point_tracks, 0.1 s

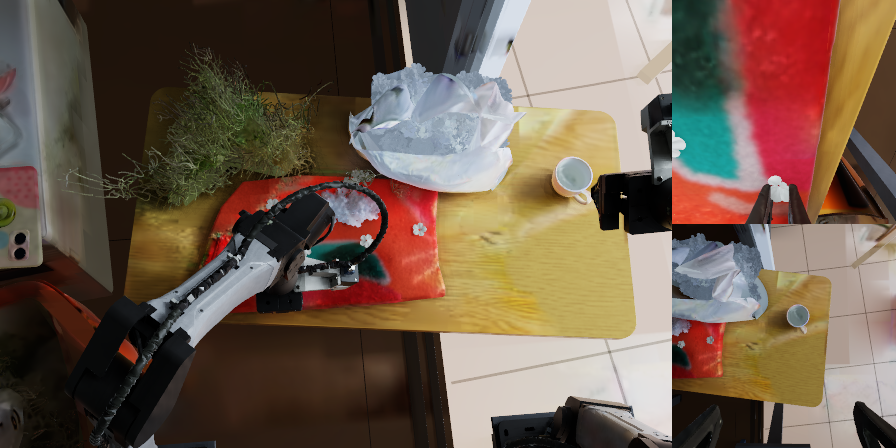R 357 -40 863, -6 -19 98, 99 -9 4, 93. L -83 101 1114, -1 32 95, 7 95 -31, 14. Camera 1124, 0 -31 -95
0: (691.0, 206.9, 0.746)
1: (590.0, 194.4, 0.861)
2: (683.2, 185.6, 0.866)
10: (276.5, 270.0, 1.000)
11: (282.1, 300.8, 1.109)
12: (281.1, 279.3, 1.119)

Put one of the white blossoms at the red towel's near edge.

0: (691.0, 207.0, 0.746)
1: (590.0, 194.4, 0.861)
2: (683.2, 185.6, 0.866)
10: (275.6, 270.0, 0.999)
11: (280.8, 300.0, 1.107)
12: (279.9, 280.9, 1.117)
